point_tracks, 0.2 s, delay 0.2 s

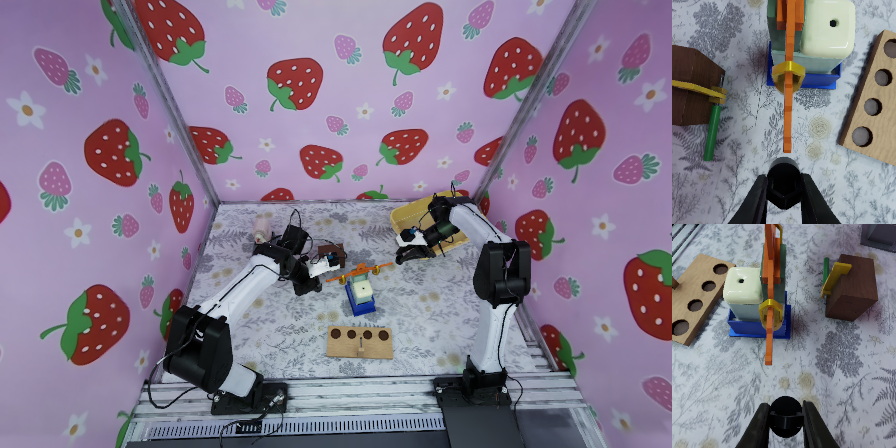R 216 101 906, -72 57 41, -28 -77 57, 23. L -59 181 849, 44 45 78, 31 74 -60, 23. Camera 911, 0 -64 -77
0: (434.3, 234.8, 0.857)
1: (405.3, 260.7, 0.894)
2: (399.8, 249.8, 0.918)
10: (294.7, 270.9, 0.756)
11: (318.4, 289.5, 0.836)
12: (314.7, 277.4, 0.862)

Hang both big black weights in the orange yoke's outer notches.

0: (429.4, 238.9, 0.851)
1: (399.9, 264.4, 0.884)
2: (395.5, 256.2, 0.903)
10: (297.1, 269.5, 0.754)
11: (321.0, 286.8, 0.836)
12: (318.2, 277.9, 0.855)
